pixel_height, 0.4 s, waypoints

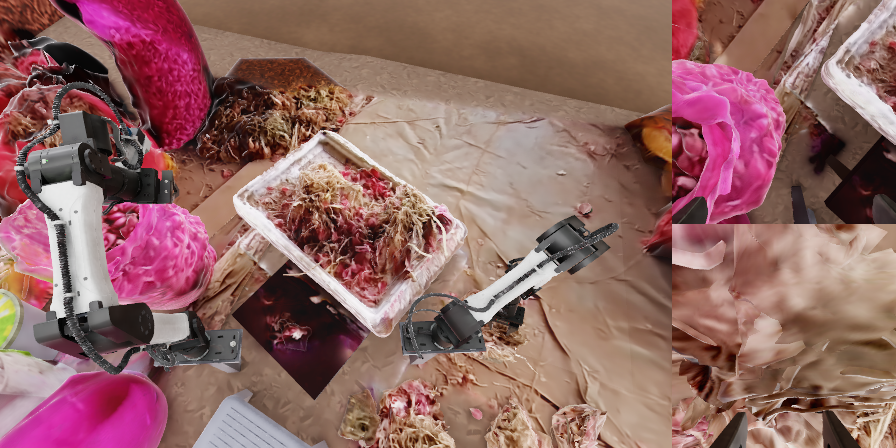R 505 1076 246, 10 90 -42, 86 -29 -42, 43. L -401 595 428, 0 89 46, 100 -1 1, 94. Camera 1244, -1 86 50, 100 1 0

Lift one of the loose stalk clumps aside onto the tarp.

R489322136492504507495 L153192650
